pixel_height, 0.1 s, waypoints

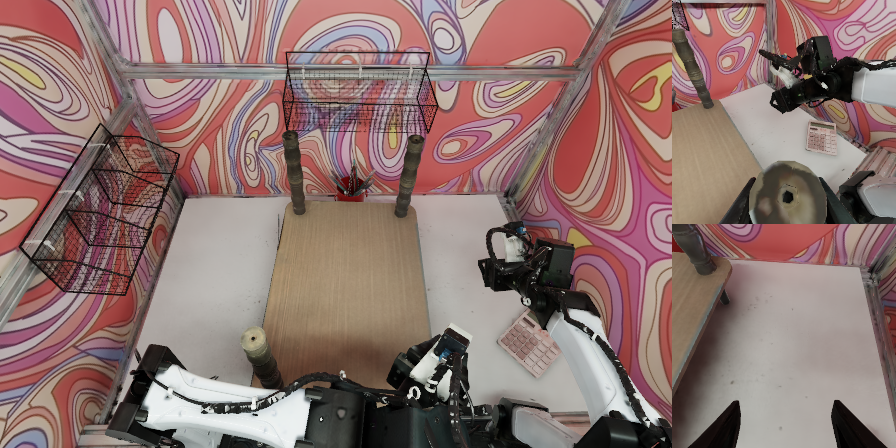R 383 701 454, -8 63 77, 99 0 11, 65. L 175 533 185, 61 26 75, 78 -4 -62, 39. Camera 894, 0 78 63, 100 -1 0

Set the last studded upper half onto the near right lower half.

R495263193499500501501 L449351356504538504496
